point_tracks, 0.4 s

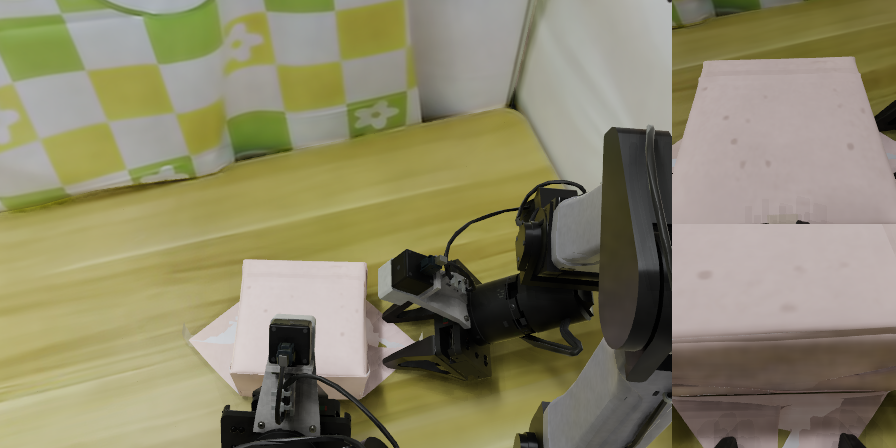R 60 115 788, -82 30 48, 5 -81 58, 48. L -36 141 694, 5 -45 89, 100 6 -3, 13. Camera 726, 0 -57 -82
0: (505.3, 308.5, 0.730)
1: (395.4, 368.3, 0.768)
2: (395.6, 308.5, 0.808)
10: (281.3, 481.7, 0.587)
11: (314.7, 382.8, 0.694)
12: (277.8, 380.5, 0.695)

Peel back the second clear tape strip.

0: (505.8, 313.7, 0.732)
1: (400.7, 378.0, 0.773)
2: (399.6, 318.1, 0.814)
10: (285.9, 482.9, 0.589)
11: (312.7, 378.0, 0.693)
12: (280.8, 376.7, 0.693)
